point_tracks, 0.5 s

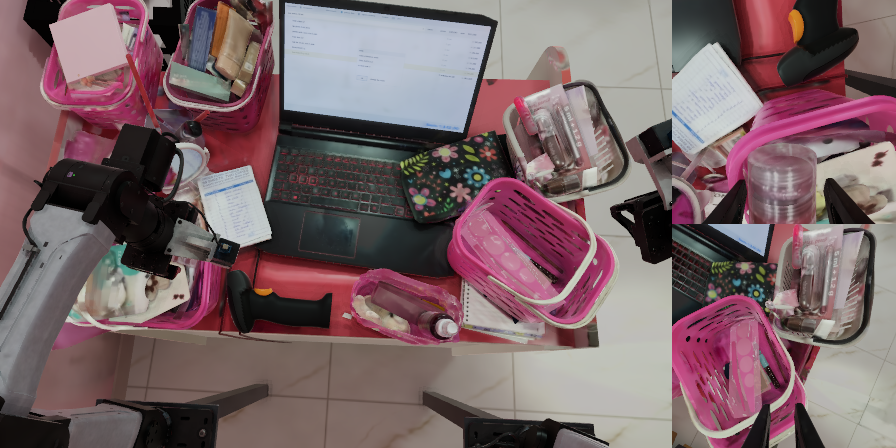R 374 -19 610, -17 -19 97, 93 -36 9, 19. L -238 40 722, 6 30 95, -26 93 -28, 57. Camera 860, -3 -28 -96
0: (713.6, 227.8, 0.494)
1: (613.0, 215.0, 0.608)
2: (639.4, 204.3, 0.612)
10: (144.9, 226.7, 0.607)
11: (171.2, 274.1, 0.711)
12: (189.0, 226.5, 0.732)

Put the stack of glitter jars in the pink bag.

0: (713.5, 227.7, 0.494)
1: (612.8, 215.0, 0.608)
2: (639.5, 204.1, 0.612)
10: (146.9, 225.9, 0.609)
11: (172.9, 273.1, 0.713)
12: (190.7, 225.2, 0.734)
